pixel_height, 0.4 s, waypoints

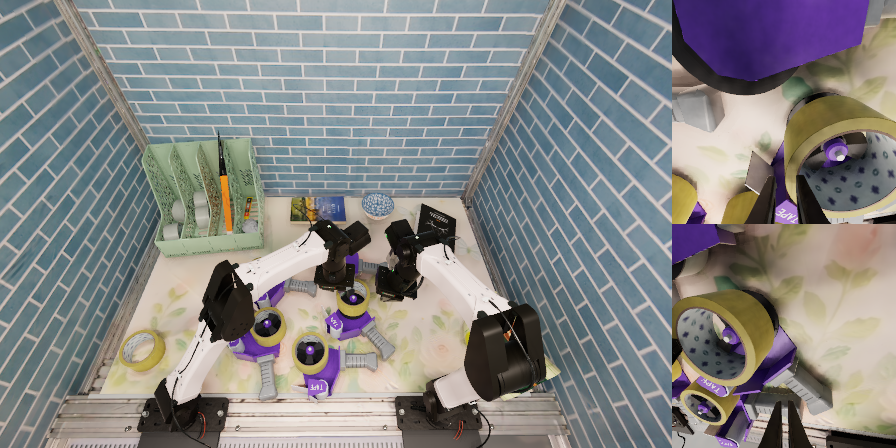R 136 755 374, -25 97 0, 96 25 -15, 5. L 10 784 413, 6 100 2, 99 -6 -12, 16. Camera 880, 1 77 64, 100 -1 0

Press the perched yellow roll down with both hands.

R372290118503503501499 L339286110491506480488
